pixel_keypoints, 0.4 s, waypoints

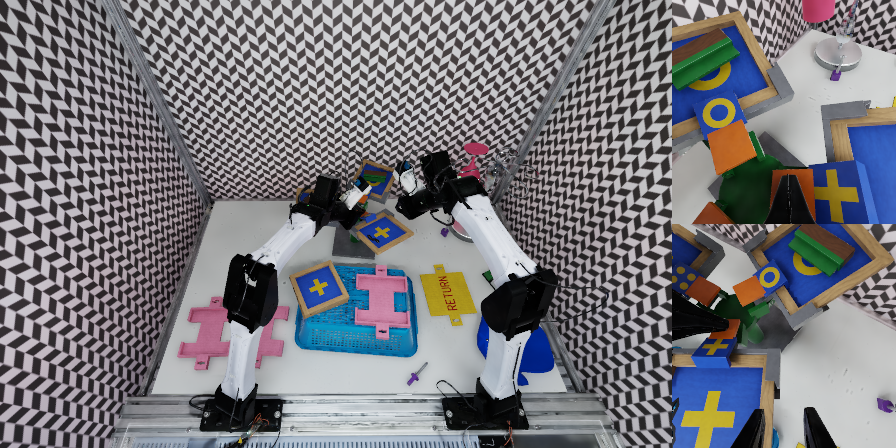R 193 -52 877, -33 9 94, 84 -42 34, 28. L 78 -41 943, 69 -4 72, 56 65 -51, 0. Camera 905, -1 -63 -78

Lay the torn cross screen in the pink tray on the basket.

R590467500557481499573469502 L498484504527488505523482505
